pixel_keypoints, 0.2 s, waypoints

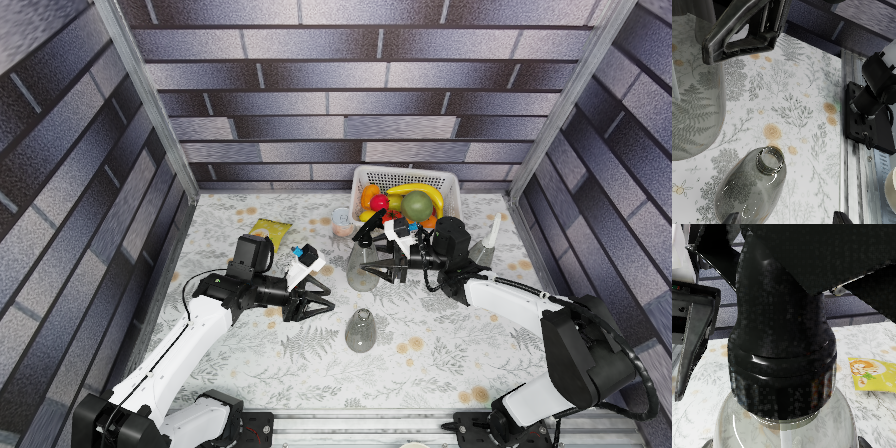R 70 70 758, -99 -3 12, 10 -74 67, 61. L -22 158 707, 92 22 34, 19 50 -84, 46. Camera 884, 0 -63 -77

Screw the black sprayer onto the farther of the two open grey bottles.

R581557543529551581532532540 L435596490493624507484591512
